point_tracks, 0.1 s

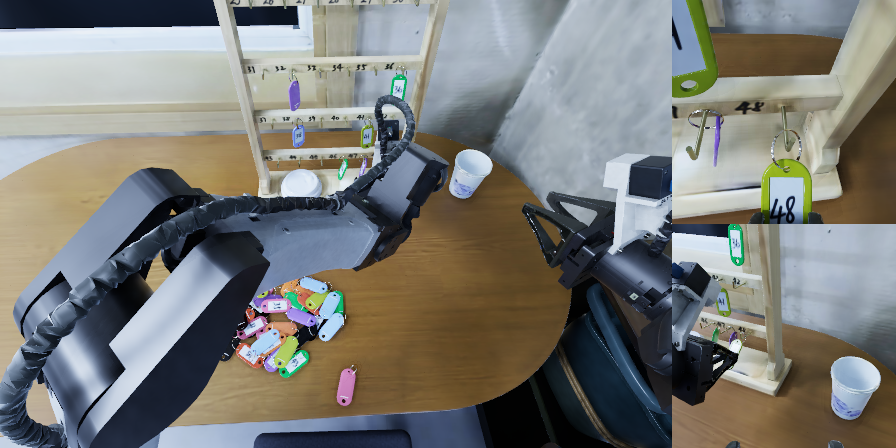R 257 -21 416, -44 -63 64, 90 -35 26, 39. L 88 -74 594, 12 -41 91, 99 1 -12, 20. Camera 548, 1 -56 -83
0: (643.8, 277.9, 0.339)
1: (526.5, 214.9, 0.408)
2: (561.4, 198.8, 0.424)
10: (387.5, 206.6, 0.485)
11: (397.7, 182.0, 0.592)
12: (374.5, 182.2, 0.597)

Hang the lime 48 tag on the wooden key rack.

0: (643.8, 277.8, 0.339)
1: (526.3, 214.8, 0.408)
2: (561.5, 198.6, 0.424)
10: (387.6, 206.5, 0.485)
11: (403.2, 182.0, 0.591)
12: (369.1, 182.2, 0.598)
